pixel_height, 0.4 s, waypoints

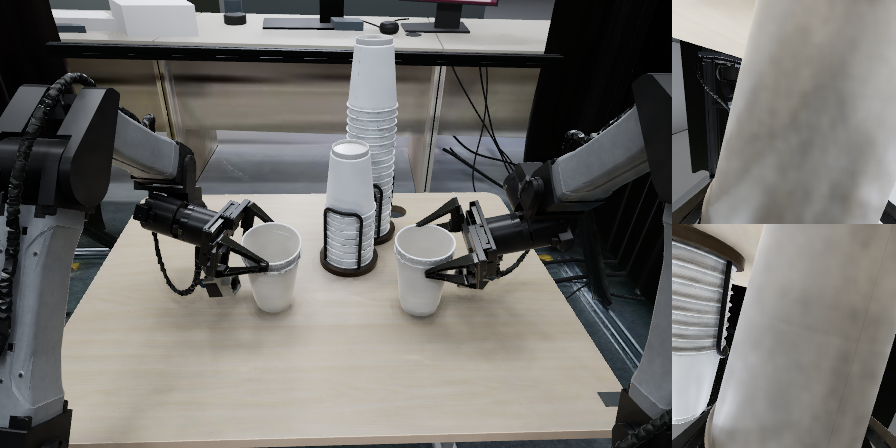R 140 417 568, -97 24 -1, 6 24 -97, 87. L -92 415 561, 95 20 -22, 20 10 97, 88. Camera 533, 1 55 83, 100 -1 0

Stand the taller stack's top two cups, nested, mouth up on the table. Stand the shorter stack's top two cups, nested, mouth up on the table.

R426251116496499505498 L269256113484497498497
